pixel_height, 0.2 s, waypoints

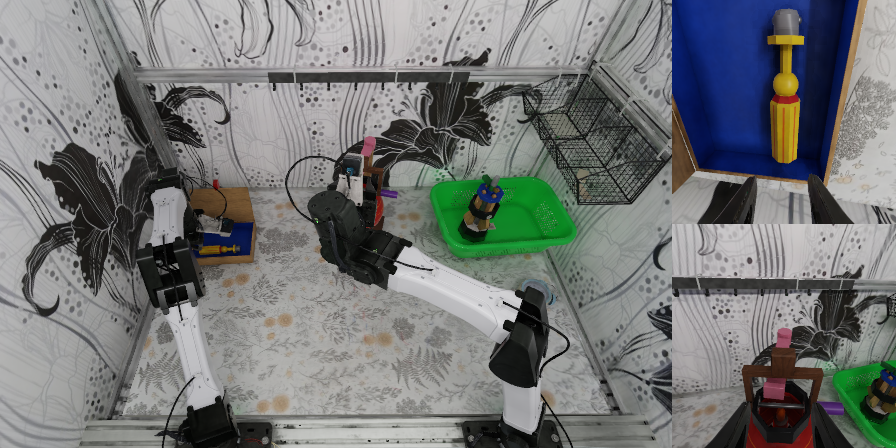R 39 530 538, 21 8 97, 98 0 -22, 45. L -394 848 629, -1 99 12, 5 12 -99, 36. Camera 919, 0 78 63, 100 0 0

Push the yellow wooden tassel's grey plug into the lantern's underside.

R359171383499501498501 L202247033500499499499
